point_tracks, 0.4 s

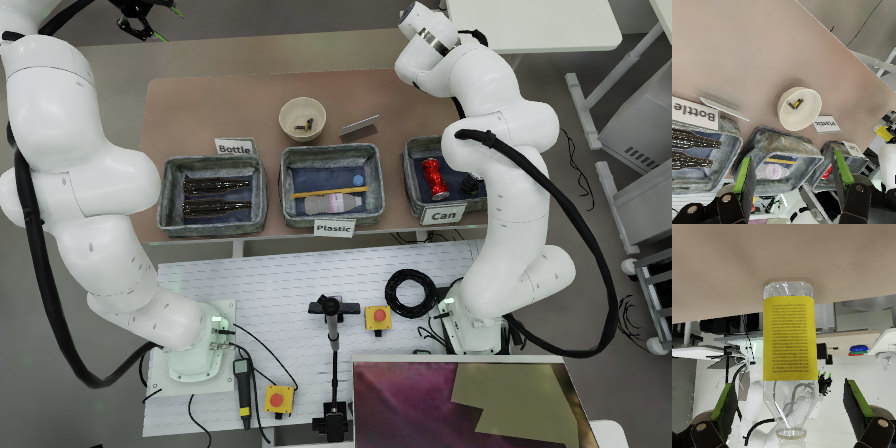R 464 -438 1195, 80 38 47, 22 -91 36, 88. L -388 -467 910, 48 20 86, 64 -74 -19, 64. Camera 1070, 0 -36 -93
0: (460.0, 61.2, 1.139)
1: (483.4, 97.2, 1.176)
2: (486.3, 70.2, 1.214)
10: (124.2, -9.1, 0.807)
11: (182.3, 12.2, 0.902)
12: (162.4, 41.9, 0.918)

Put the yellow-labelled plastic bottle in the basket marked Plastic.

0: (470.2, 71.3, 1.160)
1: (493.6, 105.5, 1.198)
2: (495.3, 78.5, 1.236)
10: (124.2, -9.1, 0.807)
11: (182.3, 12.1, 0.902)
12: (162.3, 42.0, 0.918)
